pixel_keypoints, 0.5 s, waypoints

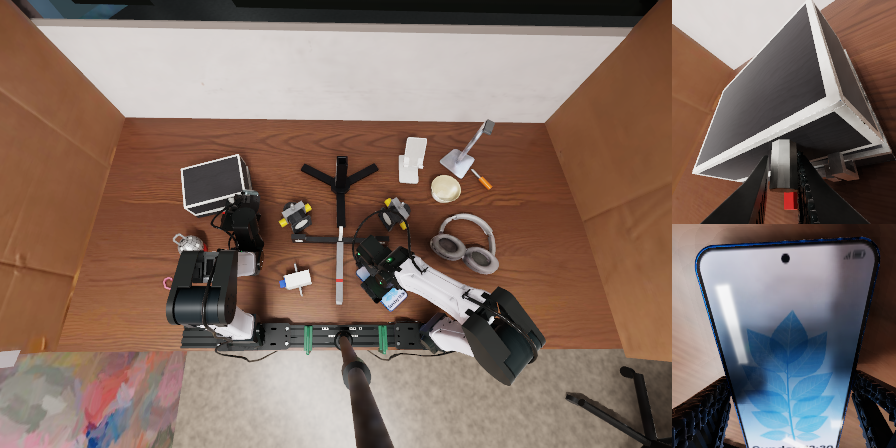R 136 178 873, 0 35 94, 76 -61 23, 76. L -317 -58 882, -51 -62 59, 73 5 68, 16. Camera 902, 2 -33 -94

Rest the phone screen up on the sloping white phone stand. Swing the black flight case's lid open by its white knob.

R561540405542555431558539417 L373506394377461408368464428
